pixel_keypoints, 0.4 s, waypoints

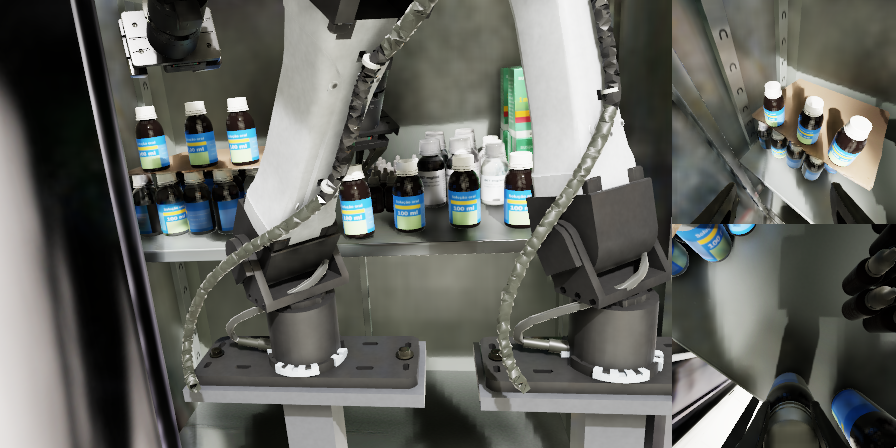R 21 -76 777, -11 75 65, 91 -20 38, 29. L -219 -205 683, -35 13 93, 90 -22 38, 64. Camera 248, -10 -95 -29

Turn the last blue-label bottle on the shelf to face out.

R530306504500417502520410503 L340199500367260501298271499
